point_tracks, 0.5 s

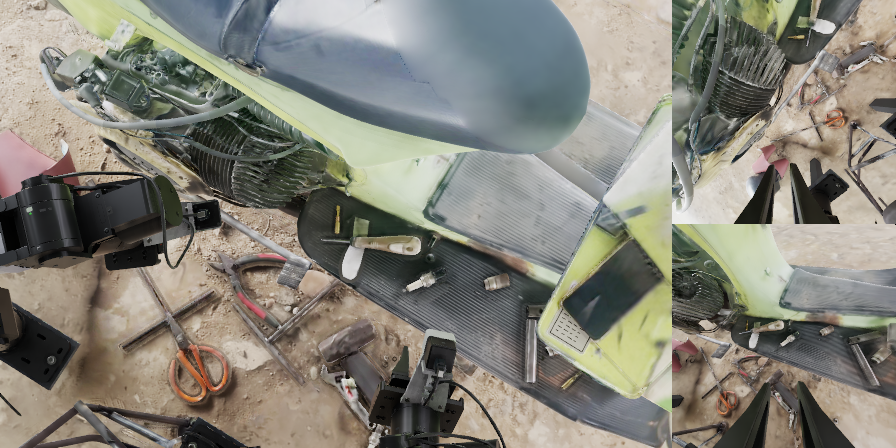R 103 169 1173, 9 -65 76, 97 22 7, 30. L -221 -5 1163, 25 -7 96, 13 99 3, 17. Camera 1593, 0 -20 -98
0: (415.2, 437.0, 1.083)
1: (398.5, 354.3, 1.172)
2: (437.2, 362.7, 1.175)
10: (111.6, 227.1, 1.047)
11: (160.5, 235.0, 1.164)
12: (156.3, 205.4, 1.162)

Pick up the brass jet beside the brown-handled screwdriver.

0: (422.4, 444.6, 1.106)
1: (397.6, 354.5, 1.177)
2: (437.2, 355.4, 1.179)
10: (223.9, 261.6, 1.072)
11: (247.2, 261.6, 1.193)
12: (262.6, 237.8, 1.186)
